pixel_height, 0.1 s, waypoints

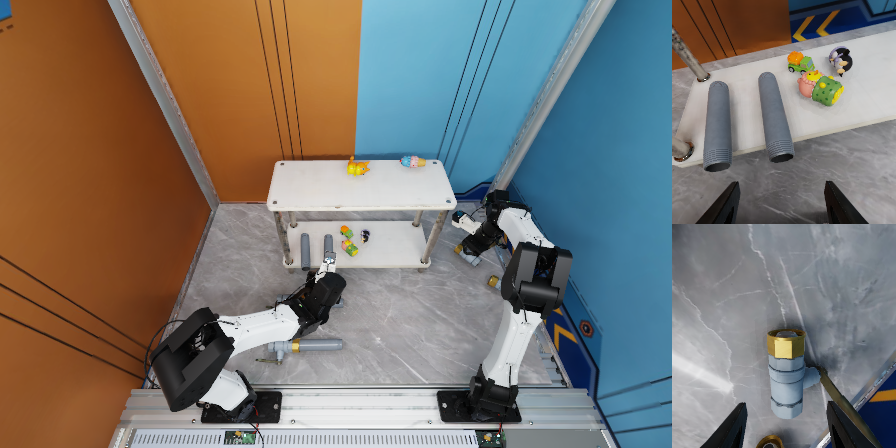R 461 811 583, 0 97 24, 78 -15 61, 59. L -34 764 449, 10 48 87, 97 13 -18, 61. Camera 893, -1 76 65, 100 1 0

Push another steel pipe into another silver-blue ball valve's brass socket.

R472247082500500500499 L328268128514481486501
